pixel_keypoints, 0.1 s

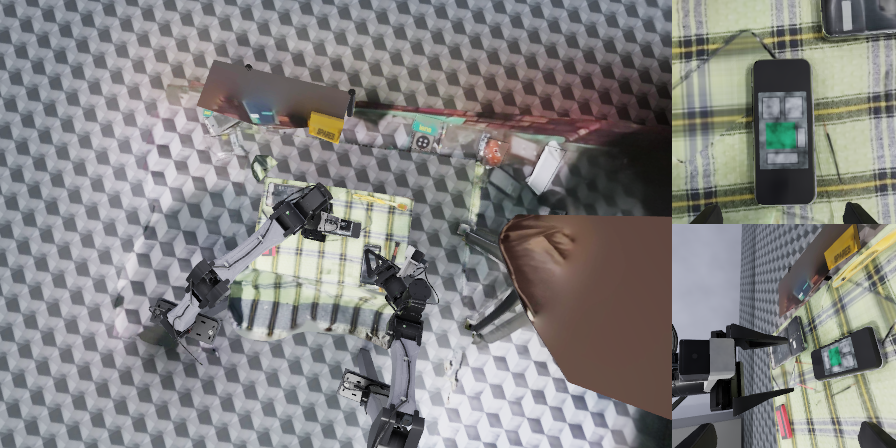R 107 88 1174, -48 -76 44, 41 25 88, 79. L -24 0 1253, 45 14 88, -20 98 -6, 67. Camera 1331, 0 -5 -100

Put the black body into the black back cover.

R563603477535544446543545464 L472491502489519502494482502
